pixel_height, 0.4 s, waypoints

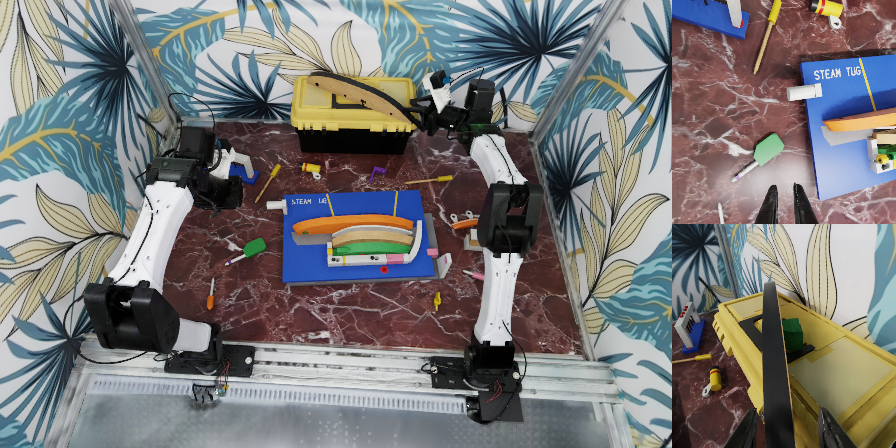R 197 758 783, -81 22 55, 57 5 82, 38. L -220 768 504, 24 89 38, 97 -22 -10, 10. Camera 979, 1 87 50, 100 -1 0

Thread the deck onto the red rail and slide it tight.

R407108219503497500499 L235197221503497497499
